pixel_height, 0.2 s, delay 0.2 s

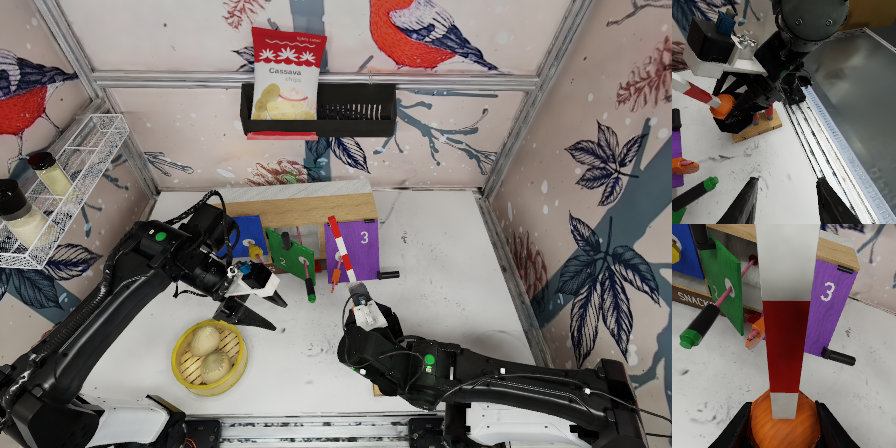R 67 671 317, -18 48 86, 93 -20 31, 42. L -100 577 265, 81 51 -28, -33 0 -94, 39. Camera 883, 1 77 63, 100 -2 0

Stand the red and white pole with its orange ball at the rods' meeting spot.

R346325189512498515458 L275314306500500500501
